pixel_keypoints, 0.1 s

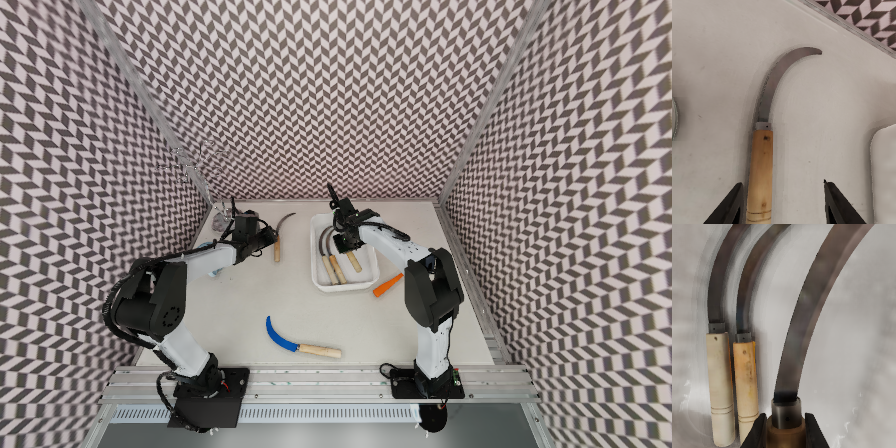R 36 83 811, -12 36 93, 91 -32 24, 21. L -263 46 876, 17 -13 98, 89 -40 -21, 48. Camera 798, -1 -63 -78

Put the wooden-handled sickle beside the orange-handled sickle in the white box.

R515528537507541536511539530 L422523547446515540430526541
